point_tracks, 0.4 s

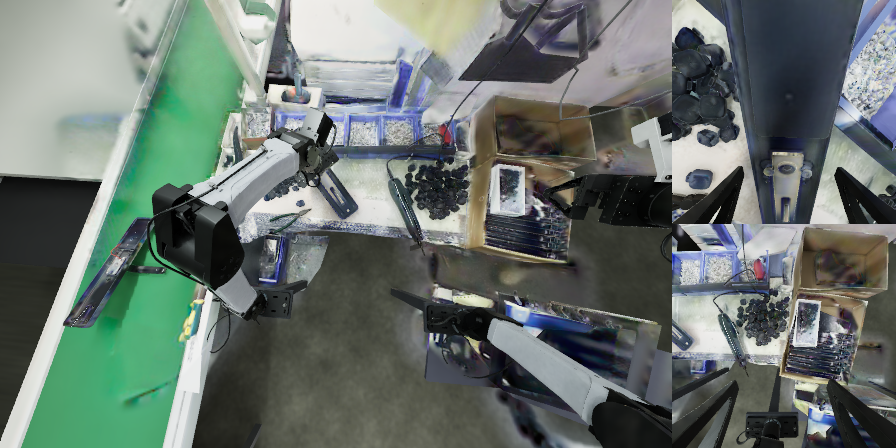R 428 -51 328, 6 -27 96, 100 6 -5, 95. L -60 -182 624, 7 -12 99, 80 -59 -12, 94. Camera 642, -3 -23 -97
0: (707.3, 207.6, 0.213)
1: (546.5, 193.3, 0.331)
2: (616.0, 196.5, 0.326)
10: (310.6, 161.5, 0.505)
11: (331.5, 158.3, 0.617)
12: (304.5, 179.6, 0.631)

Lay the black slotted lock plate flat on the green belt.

10: (312.7, 164.7, 0.524)
11: (333.1, 161.5, 0.636)
12: (306.6, 182.3, 0.650)
